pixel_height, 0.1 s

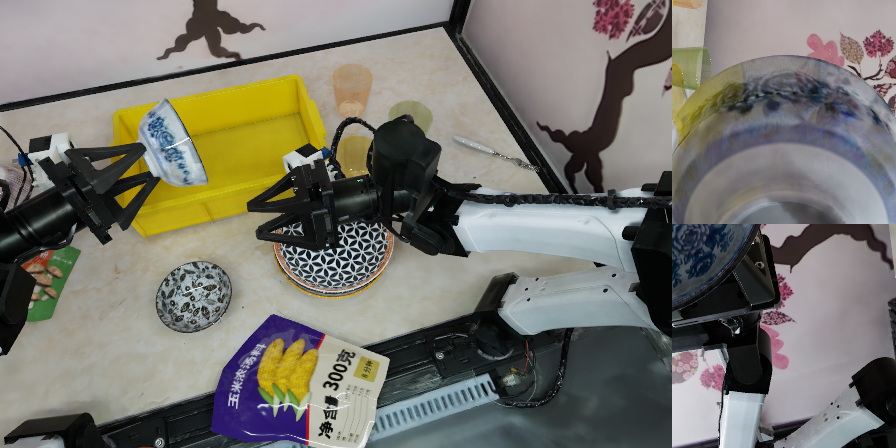R -90 474 280, -98 4 -21, 9 97 -23, 45. L -240 436 330, 72 6 69, 2 -100 7, 45. Camera 711, 0 87 50, 100 0 0

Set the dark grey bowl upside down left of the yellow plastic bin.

R256223210493514475501 L121163266493484513455
